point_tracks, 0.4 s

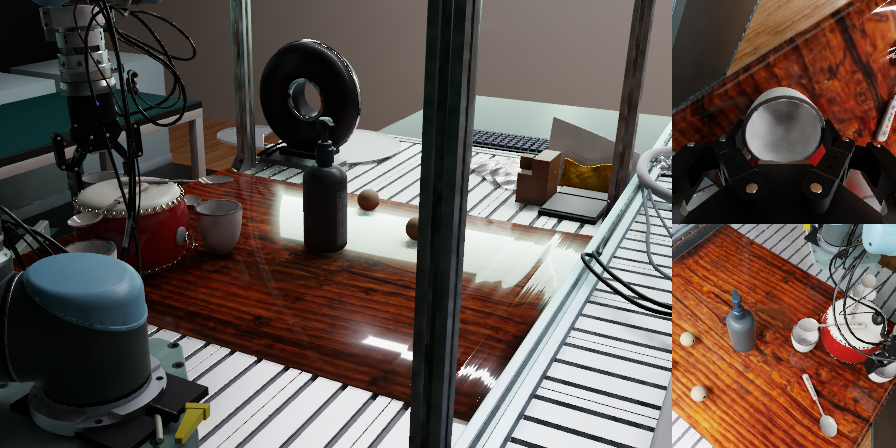R -389 -63 1315, 6 94 32, 86 -22 47, 77. Camera 507, 0 -93 -37
0: (93.6, 116.3, 1.277)
1: (76.0, 192.4, 1.292)
2: (133.4, 181.2, 1.338)

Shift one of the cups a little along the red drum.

0: (94.0, 117.2, 1.277)
1: (89.1, 190.8, 1.303)
2: (122.4, 184.1, 1.330)
